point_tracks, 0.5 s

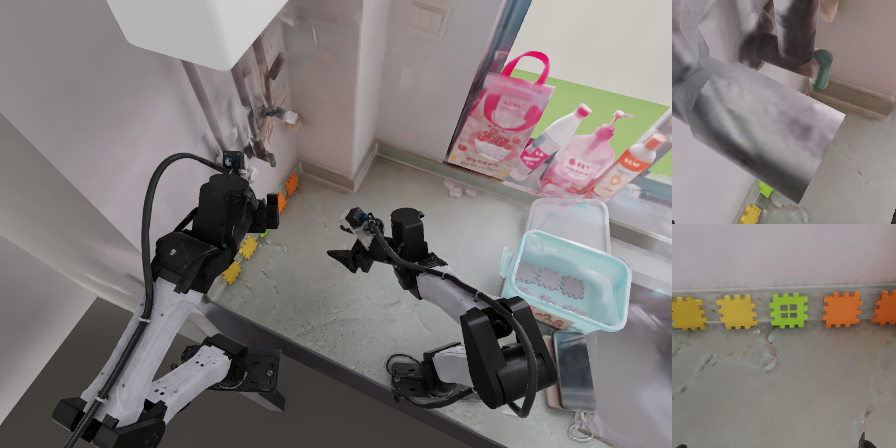R 7 39 894, -84 -16 51, 44 -75 49, 69. L -172 -52 754, 3 -45 89, 100 4 -2, 92. Camera 928, 0 -50 -86
0: (386.3, 250.8, 0.832)
1: (330.5, 256.1, 0.871)
2: (347.3, 226.3, 0.916)
10: (230.7, 225.0, 0.647)
11: (276.3, 198.4, 0.753)
12: (219.5, 196.4, 0.755)

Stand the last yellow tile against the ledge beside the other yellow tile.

done
